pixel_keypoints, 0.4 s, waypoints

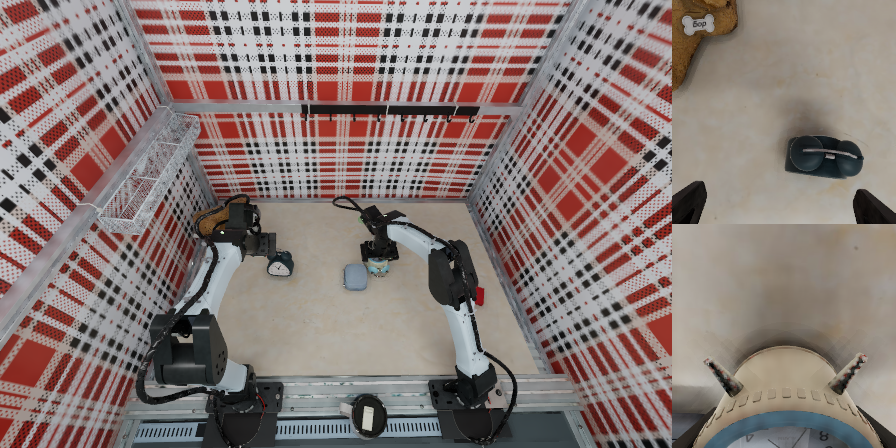R 151 131 1012, 0 55 84, 100 -7 4, 81. L -247 65 866, -3 10 99, 100 0 3, 91. Camera 888, 2 -64 -77

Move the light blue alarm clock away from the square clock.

R539552359523581366538568385 L411529500441531500403531500
